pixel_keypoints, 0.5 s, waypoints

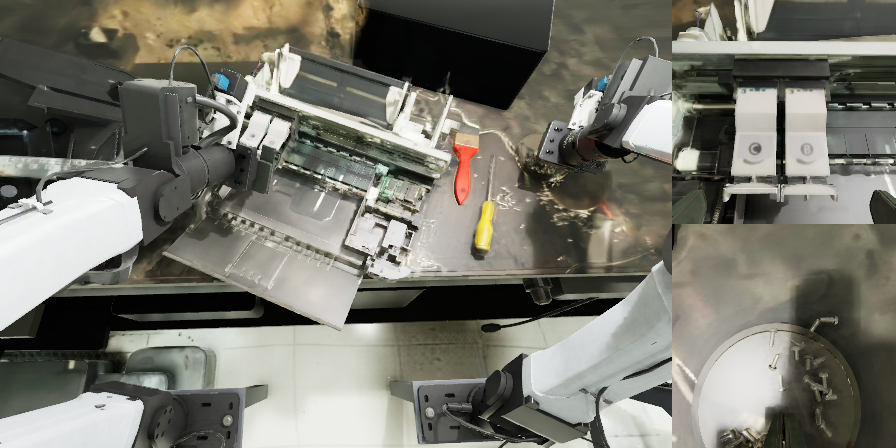R 412 -133 633, 18 -8 98, 94 31 -15, 3. L -137 -121 530, 29 -38 88, 92 36 -15, 92. Camera 553, 2 -40 -92

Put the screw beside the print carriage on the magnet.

R754377503711389502721392505 L368409498447401500386365496
